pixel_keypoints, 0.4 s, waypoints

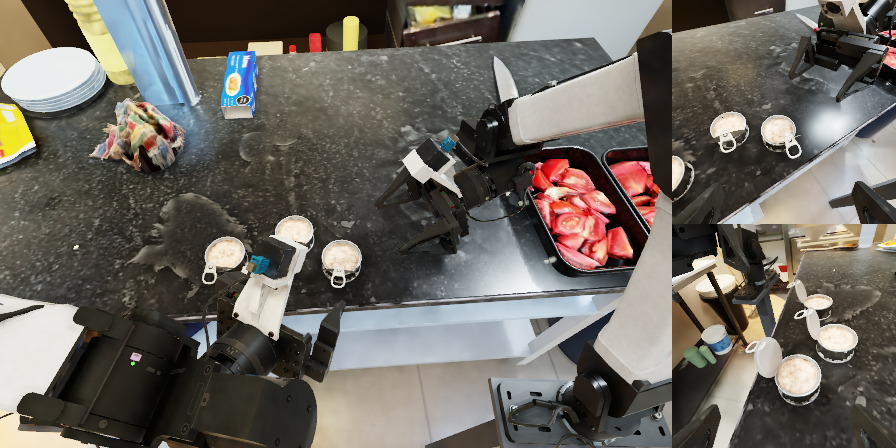R 86 1 555, -89 44 9, -28 -70 66, 93. L -40 83 447, 43 -39 81, 89 37 -29, 94. Camera 562, -1 -56 -83

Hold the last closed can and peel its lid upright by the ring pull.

R635430481573527480542434468 L399705491506619491417559481
